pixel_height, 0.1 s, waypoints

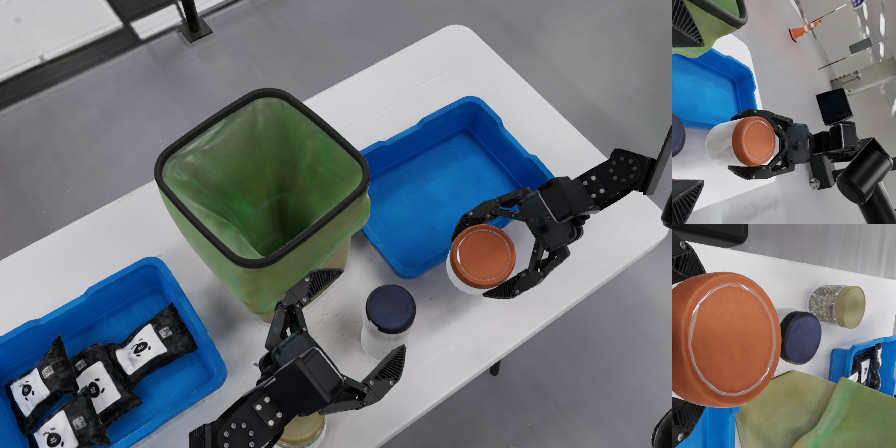R 188 819 376, -71 67 -22, -45 -19 87, 85. L 49 703 277, 64 28 71, 64 32 -70, 108. Camera 953, 0 88 48, 100 0 0

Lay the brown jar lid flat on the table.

R442249155513460490459 L417257250496540533500
